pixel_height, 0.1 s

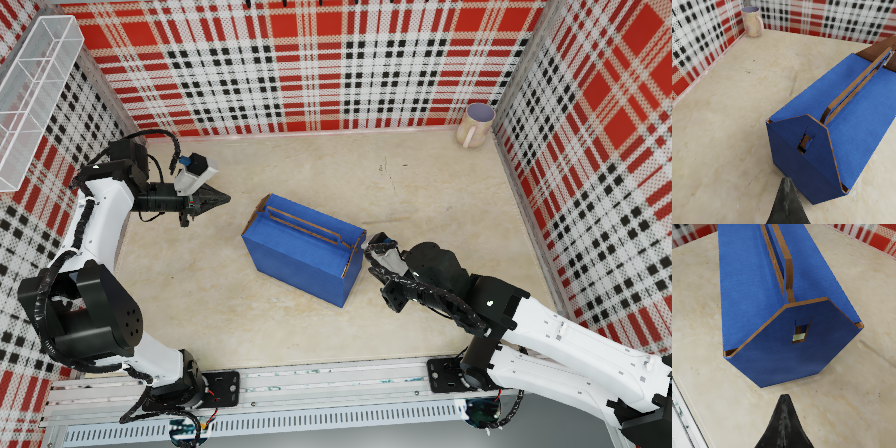R 76 678 295, -62 60 50, 62 -1 78, 0. L -235 627 438, 83 47 30, 34 0 -94, 0. Camera 874, 0 86 52, 100 0 0

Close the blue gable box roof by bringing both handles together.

R370260230508503510500 L225199247
